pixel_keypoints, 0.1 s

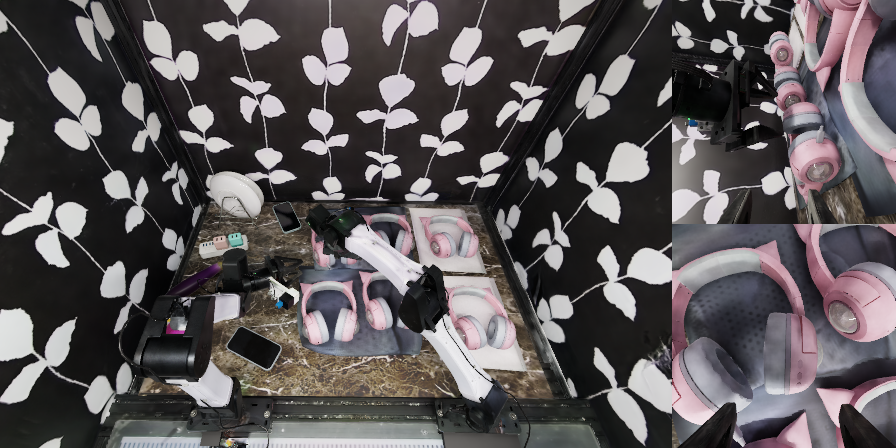R 34 77 941, 17 20 97, 97 15 -20, 70. L -111 128 870, 86 -21 47, -13 79 59, 41. Camera 897, 2 -64 -77

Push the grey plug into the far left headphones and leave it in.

R508523460498527465527534466 L422583500461578503463552497
